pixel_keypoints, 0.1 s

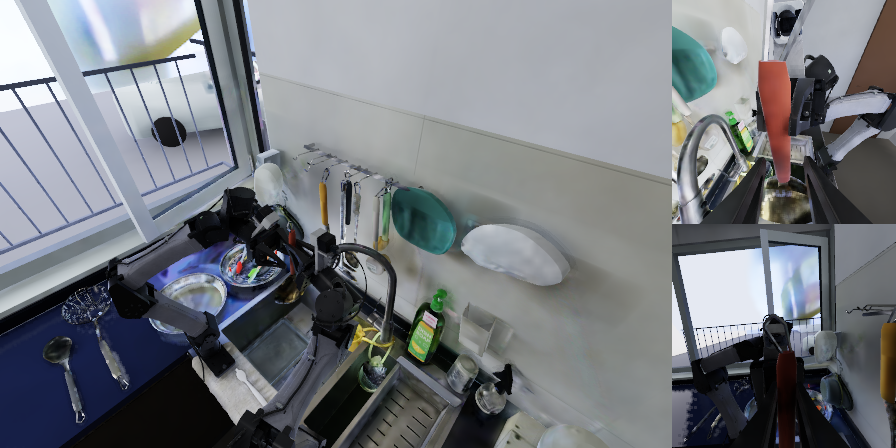R -96 51 698, -69 -65 33, 68 -41 61, 19. L -115 83 733, 81 47 -35, -57 49 -66, 42. Camera 984, -1 -77 -63

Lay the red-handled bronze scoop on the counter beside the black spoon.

R494588500455536508462530492 L423520500450568498468545507
